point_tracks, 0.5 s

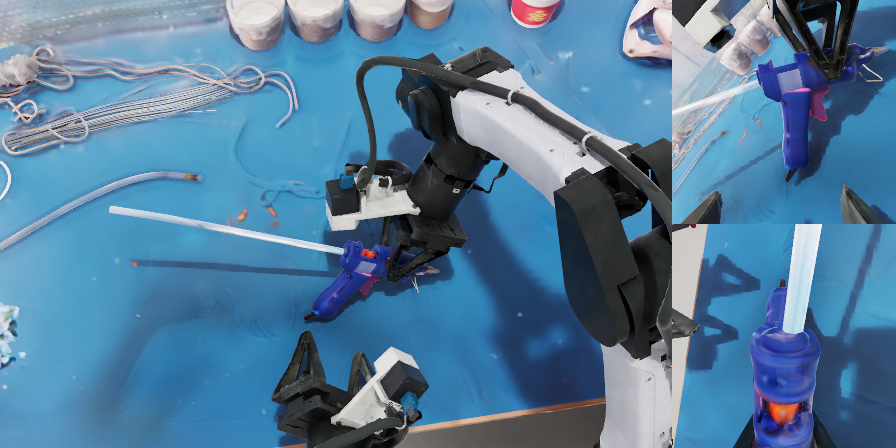R 63 44 886, -41 73 54, -24 -66 71, 25. L -3 136 832, -1 -77 63, 75 41 51, 68. Camera 904, -2 -36 -93
0: (443.4, 181.5, 0.820)
1: (397.8, 277.5, 0.869)
2: (386.2, 249.4, 0.902)
10: (334.2, 463.6, 0.756)
11: (363.8, 366.8, 0.855)
12: (300.9, 339.6, 0.810)

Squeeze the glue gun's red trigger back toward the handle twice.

0: (476.7, 183.4, 0.811)
1: (410.2, 248.1, 0.888)
2: (404.5, 232.7, 0.897)
10: (339.5, 461.1, 0.745)
11: (371.1, 360.4, 0.840)
12: (303.7, 335.9, 0.798)
